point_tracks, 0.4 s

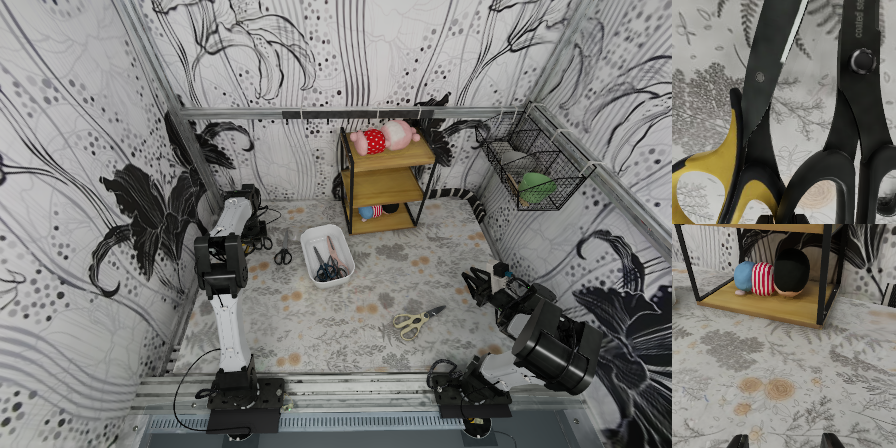R 421 156 856, -49 -55 68, 87 -37 32, 36. L -297 70 984, -14 57 81, 96 -13 25, 7. Camera 893, -1 -64 -77
0: (504.8, 302.5, 0.775)
1: (463.9, 277.7, 0.847)
2: (476.5, 270.1, 0.865)
10: (249.7, 224.2, 0.887)
11: (257.5, 242.8, 0.988)
12: (249.7, 243.9, 0.981)

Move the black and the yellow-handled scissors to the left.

0: (504.8, 302.6, 0.775)
1: (463.9, 277.8, 0.847)
2: (476.5, 270.2, 0.865)
10: (238.1, 229.2, 0.912)
11: (245.7, 246.1, 1.013)
12: (240.0, 246.9, 1.008)
